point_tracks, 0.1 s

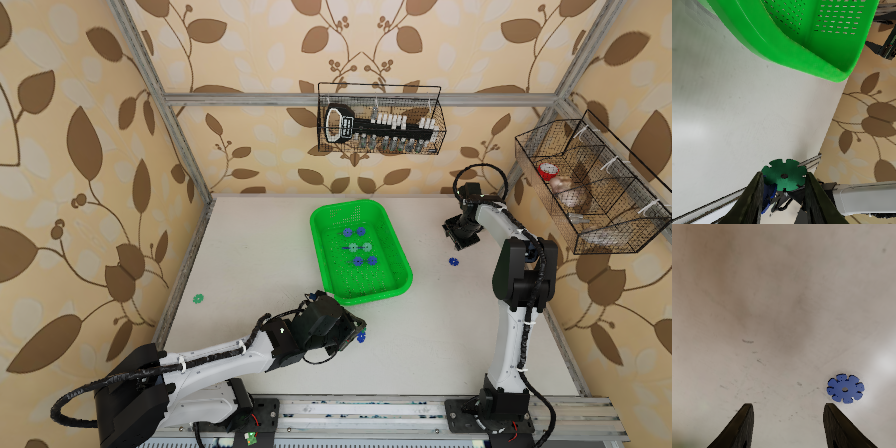R 393 58 1021, 2 44 90, 39 83 -41, 49. L 57 261 768, 71 12 70, 52 -76 -39, 31. Camera 882, 0 -64 -77
0: (466.3, 225.8, 0.913)
1: (447.8, 232.7, 1.035)
2: (459.0, 250.2, 1.007)
10: (323.7, 333.4, 0.684)
11: (364.3, 320.9, 0.758)
12: (353.1, 333.6, 0.778)

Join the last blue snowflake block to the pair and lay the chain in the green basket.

0: (467.1, 233.9, 0.919)
1: (448.5, 244.7, 1.036)
2: (460.7, 261.6, 1.000)
10: (323.7, 333.4, 0.684)
11: (363.0, 322.4, 0.760)
12: (354.3, 332.2, 0.776)
